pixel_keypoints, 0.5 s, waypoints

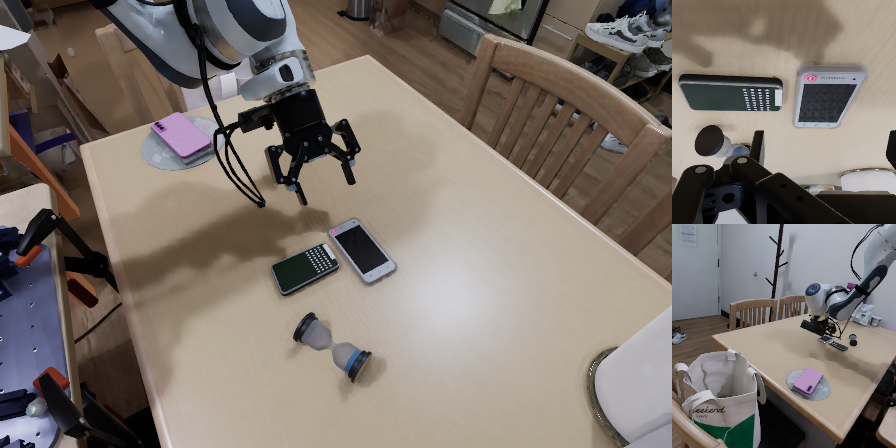R -11 -47 622, 35 91 21, 86 -40 32, 87. Camera 533, -1 -63 -78

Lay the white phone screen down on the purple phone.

R477362525475485514533446516
